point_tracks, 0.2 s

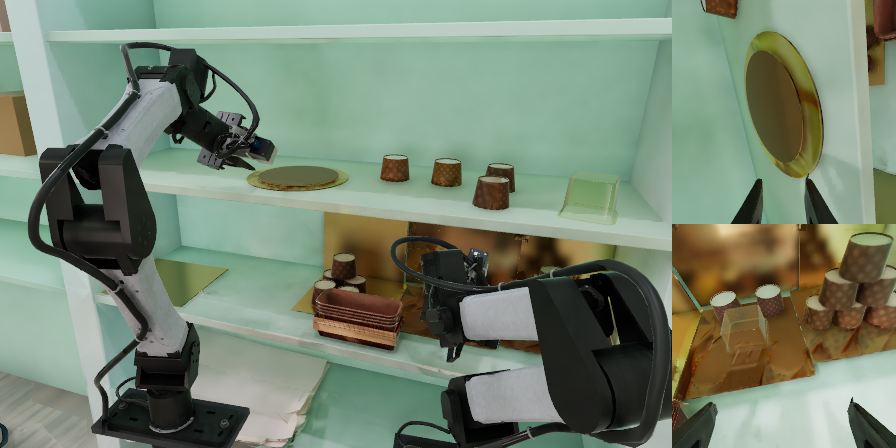R 239 163 855, 43 13 89, 86 25 -45, 91. L -158 -122 889, 51 31 80, -35 93 -14, 27. Camera 553, 0 -94 -34
0: (454.3, 317.4, 0.747)
1: (438.5, 304.5, 0.880)
2: (498.9, 324.8, 0.830)
10: (205.3, 128.9, 0.793)
11: (247.3, 170.3, 0.886)
12: (256.6, 147.9, 0.893)

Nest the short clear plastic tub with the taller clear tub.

0: (450.3, 312.4, 0.788)
1: (431.6, 303.3, 0.920)
2: (490.6, 317.6, 0.876)
10: (205.3, 128.9, 0.793)
11: (247.2, 170.5, 0.886)
12: (256.7, 147.7, 0.893)
